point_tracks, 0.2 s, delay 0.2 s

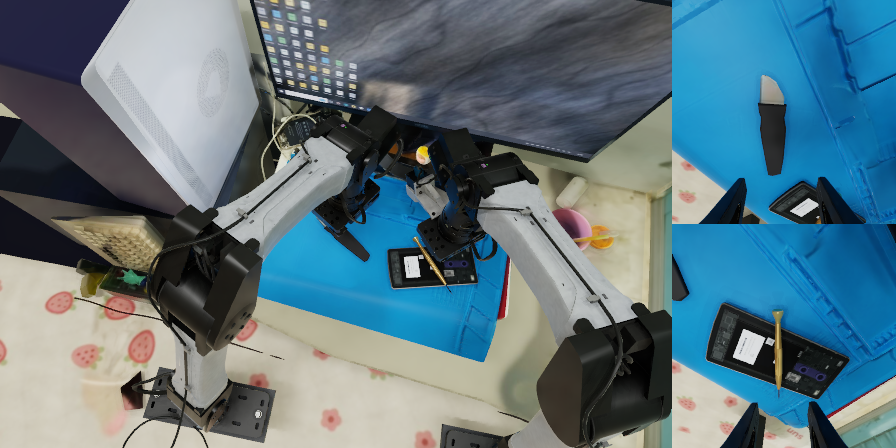R 182 36 754, -1 36 93, 87 -45 18, 37. L 17 -14 786, 2 34 94, 70 -67 23, 52. Camera 807, 0 -38 -93
0: (461.3, 218.9, 0.642)
1: (428.4, 252.4, 0.749)
2: (455.7, 237.1, 0.759)
10: (345.5, 188.1, 0.674)
11: (359.1, 203.0, 0.795)
12: (331.2, 230.0, 0.778)

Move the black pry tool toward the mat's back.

0: (456.7, 223.4, 0.655)
1: (426.5, 257.9, 0.760)
2: (452.7, 242.5, 0.771)
10: (345.0, 194.1, 0.686)
11: (356.8, 210.5, 0.807)
12: (329.5, 236.8, 0.787)
